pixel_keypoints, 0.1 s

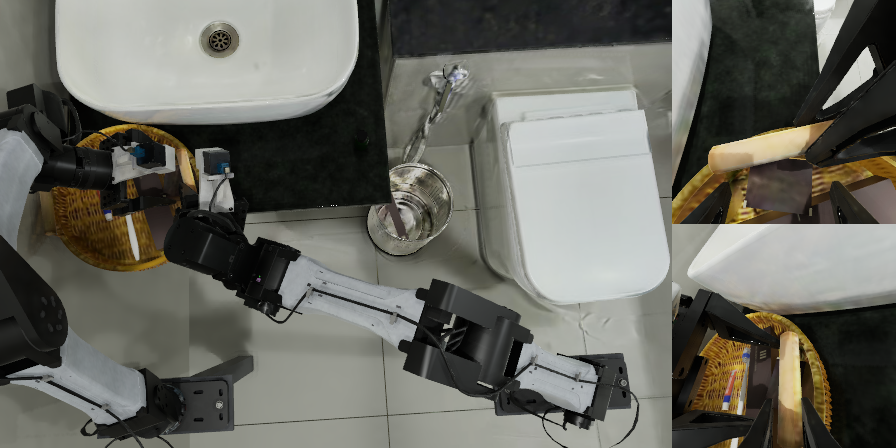R -220 -53 774, -53 -61 59, 81 -16 56, 21. L -265 -71 794, 67 4 74, 8 99 -13, 72. Camera 837, 0 -18 -98

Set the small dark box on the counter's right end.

R388523502347451506369447501 L260422530338478523336394525
